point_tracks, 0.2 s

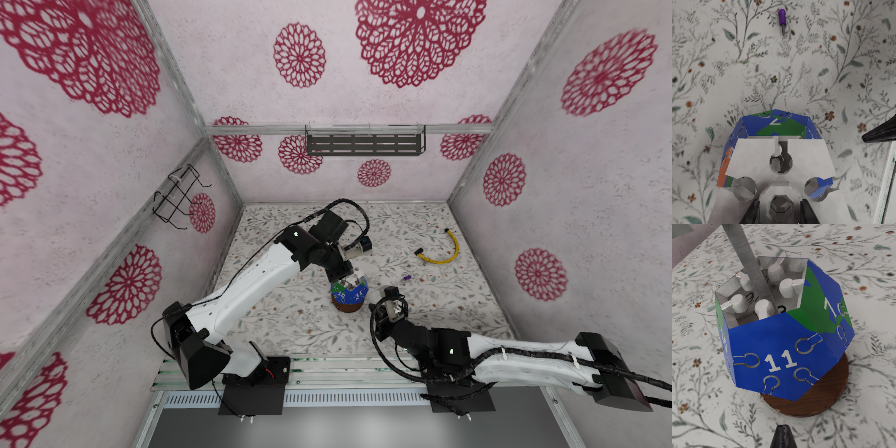R 112 261 640, -56 -24 79, 83 -19 52, 0. L 38 138 618, 52 43 74, 31 71 -63, 22. Camera 799, 0 -64 -77
0: (402.9, 332.9, 0.544)
1: (369.2, 308.6, 0.634)
2: (374.0, 306.0, 0.645)
10: (326.7, 257.0, 0.530)
11: (351.0, 275.4, 0.605)
12: (346.2, 263.7, 0.632)

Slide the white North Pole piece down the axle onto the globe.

0: (402.9, 332.8, 0.544)
1: (369.3, 308.5, 0.634)
2: (374.0, 306.0, 0.645)
10: (328.1, 256.9, 0.534)
11: (349.9, 271.5, 0.619)
12: (347.6, 265.9, 0.631)
